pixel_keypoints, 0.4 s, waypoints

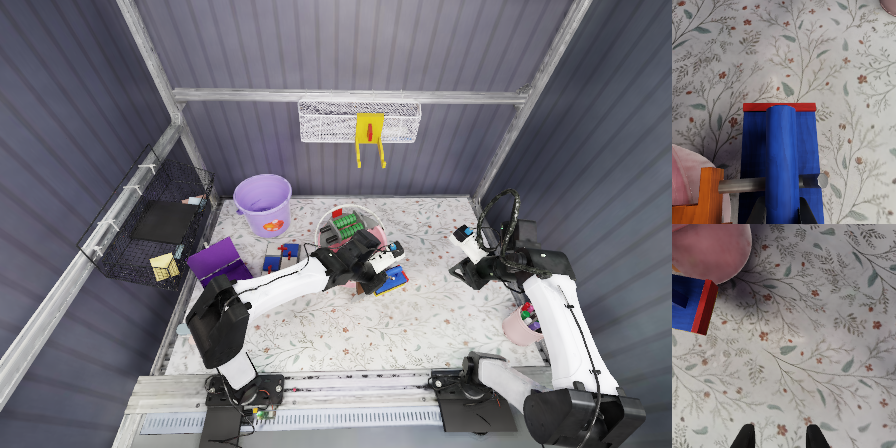R 329 122 746, -36 17 92, 82 -42 40, 28. L 135 147 784, 64 25 72, 39 70 -59, 16. Camera 878, 1 -64 -76

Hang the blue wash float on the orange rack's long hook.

R660566500614575498627560502 L521571496550588493542567502
